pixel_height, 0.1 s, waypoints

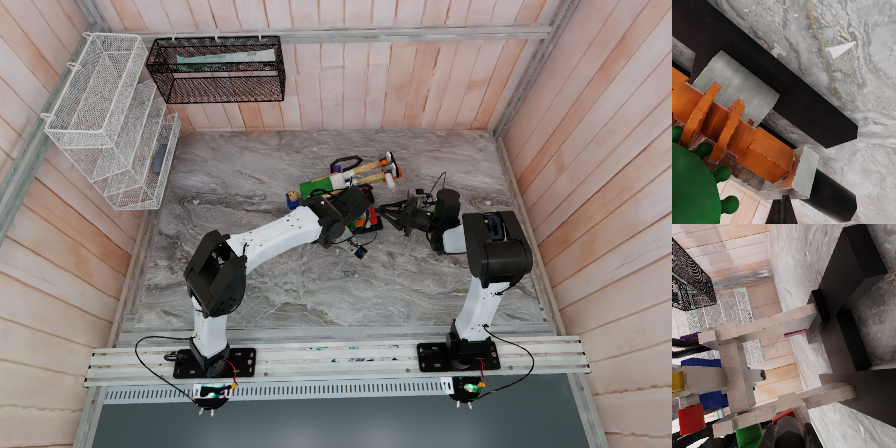R 126 877 538, -89 19 41, 8 96 -27, 15. L -29 857 477, -7 86 50, -65 34 -68, 0. Camera 966, -1 87 49, 100 1 0

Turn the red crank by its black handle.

R384222061487499499496 L327230093495499502500
